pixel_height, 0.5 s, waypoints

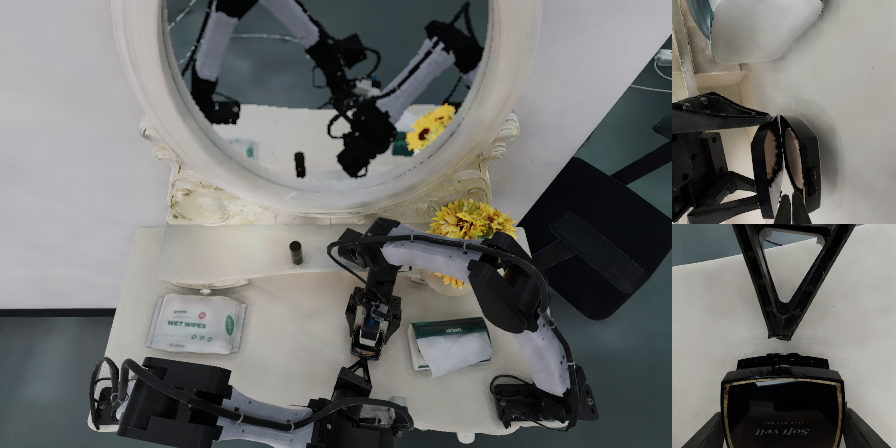R 82 882 224, -16 74 -65, -97 1 25, 67. L 66 875 161, 36 49 79, -18 87 -46, 0. Camera 928, 1 87 49, 100 -1 0

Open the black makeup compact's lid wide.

R369335046501500501459 L361355036500500505500
